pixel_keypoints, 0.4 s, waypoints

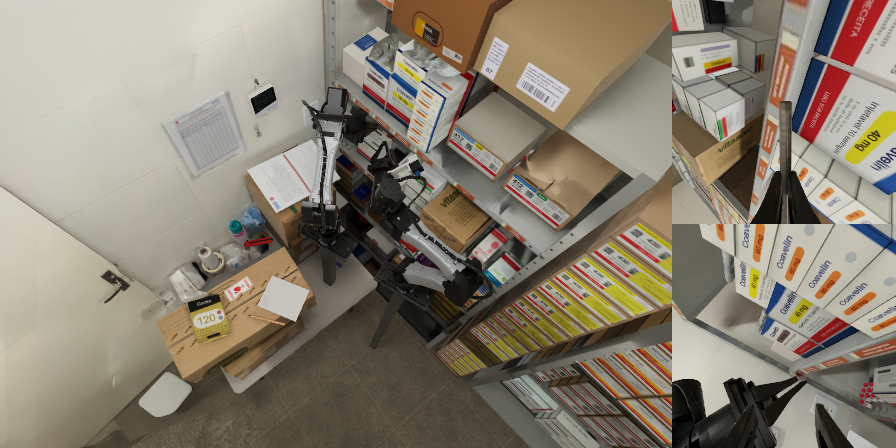R 151 -221 1175, 14 -94 31, 50 34 79, 43. L 120 -307 1256, 75 -11 65, 29 -83 -47, 7. Camera 1407, 0 -44 -90

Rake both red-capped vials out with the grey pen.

R547443500547381503554395497 L509354490539349489537356487
